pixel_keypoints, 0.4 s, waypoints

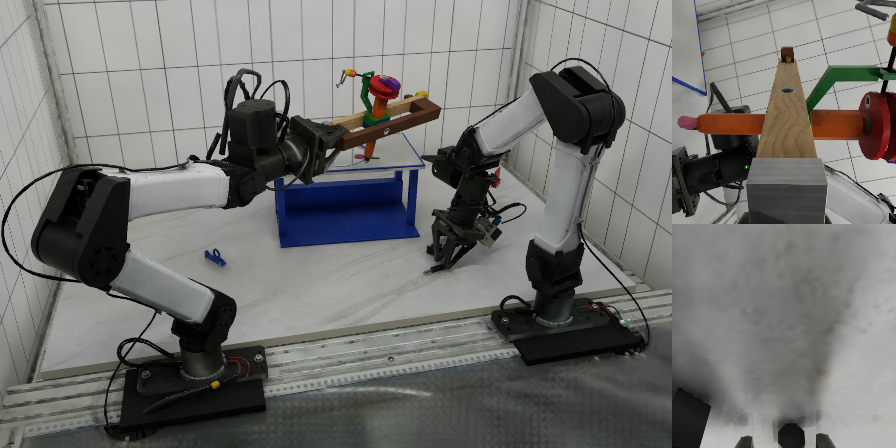R 219 73 1232, -30 89 34, 45 45 -77, 28. L 4 -149 1049, 72 -35 60, 17 -76 -63, 24. Camera 685, 0 -87 -49

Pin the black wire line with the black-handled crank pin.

R628478500599548501616567497 L449401500503365507501380493
